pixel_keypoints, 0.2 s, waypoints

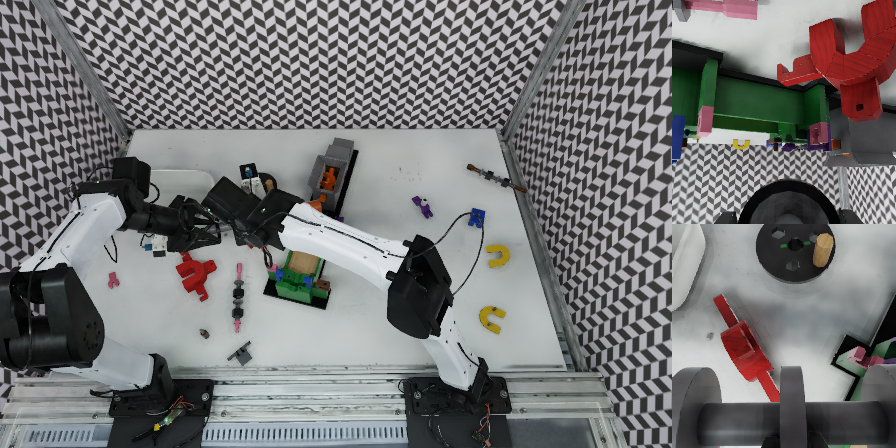R -160 -8 830, -18 -10 98, 96 -22 15, 10. L -264 14 843, 69 19 69, -26 -83 49, 45. Camera 880, 1 -52 -85

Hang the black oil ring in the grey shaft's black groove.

R424503499420496500429492498 L324493503379504490381516516
